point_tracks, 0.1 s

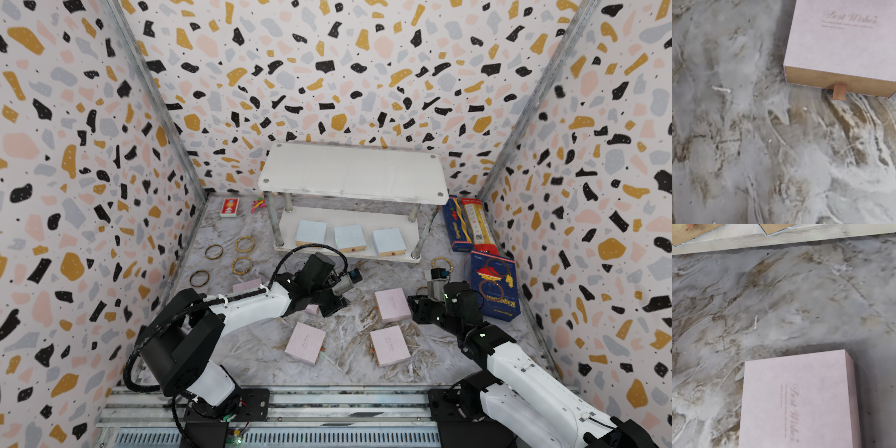R 214 215 822, -45 -12 88, 87 16 47, 3. L 22 210 840, 59 26 77, 38 75 -54, 45. Camera 870, 2 -64 -77
0: (444.8, 317.2, 0.716)
1: (408.6, 299.8, 0.817)
2: (414.6, 300.1, 0.827)
10: (317.0, 293.5, 0.748)
11: (348.0, 307.0, 0.822)
12: (339.1, 286.9, 0.858)

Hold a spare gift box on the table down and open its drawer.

0: (444.8, 317.2, 0.716)
1: (408.5, 299.8, 0.817)
2: (414.6, 300.1, 0.827)
10: (327.7, 290.9, 0.752)
11: (357.3, 310.6, 0.815)
12: (351.4, 290.0, 0.854)
